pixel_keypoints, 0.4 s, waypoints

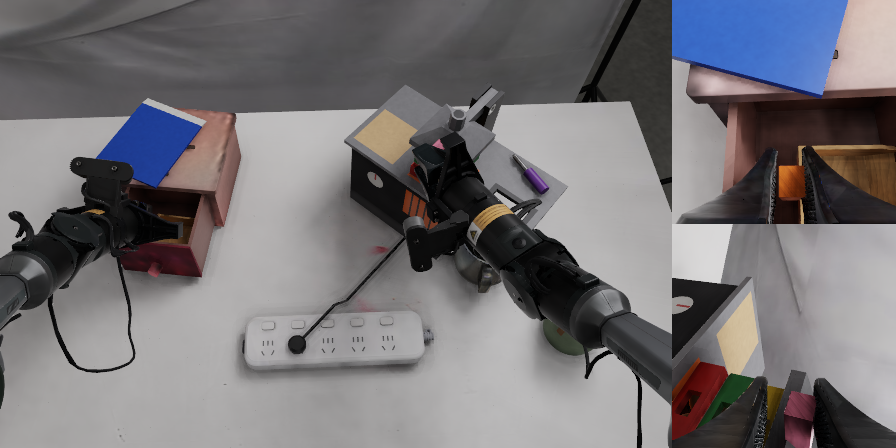R 110 -77 763, -43 -60 67, -18 -67 -72, 25. L -281 -16 881, 9 -20 98, 99 12 -7, 14. Camera 847, 0 -51 -86

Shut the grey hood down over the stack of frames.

R644497503589429501587393505 L268514508311488508297486507
